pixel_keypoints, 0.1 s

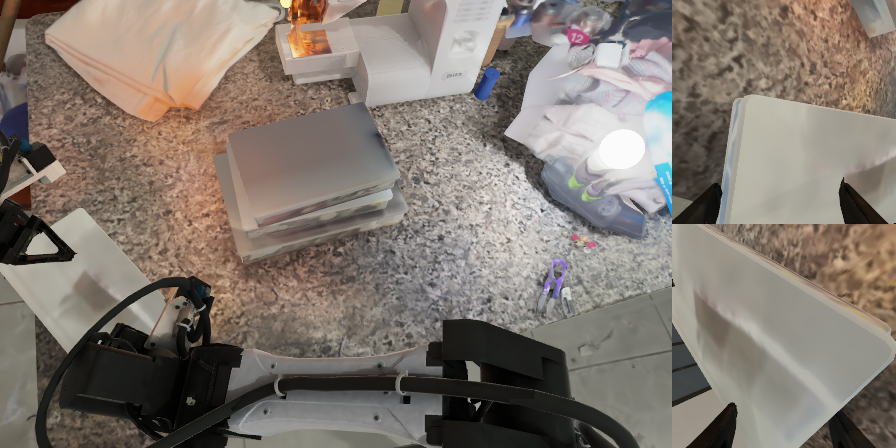R -260 164 598, -61 -3 79, 67 52 54, 60. L -390 29 647, 49 40 78, 77 23 -60, 76. Camera 703, 9 -45 -89

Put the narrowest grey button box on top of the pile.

R313726435246659430302695439 L134471492238542486215516489
